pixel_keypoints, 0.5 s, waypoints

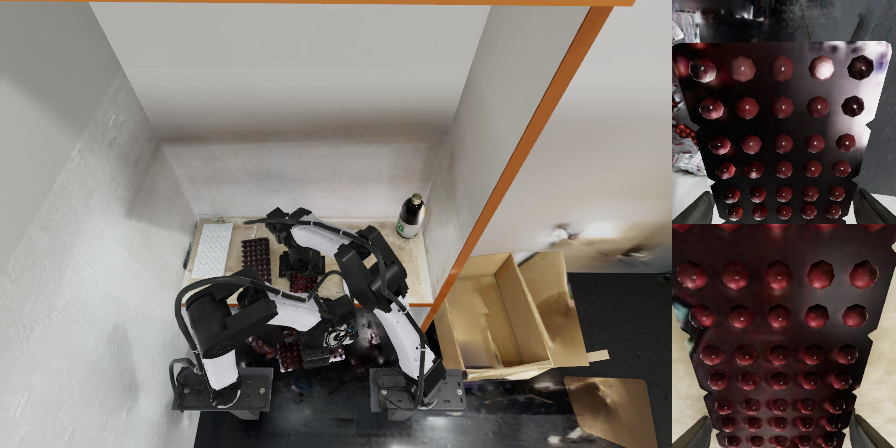R -91 148 1020, 0 59 80, 100 -4 3, 77. L -62 333 971, -6 59 80, 20 80 -57, 77. Camera 1310, 1 -57 -82

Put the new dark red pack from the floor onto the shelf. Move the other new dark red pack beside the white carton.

R462547499451580501482579500 L479660490483707497477660490
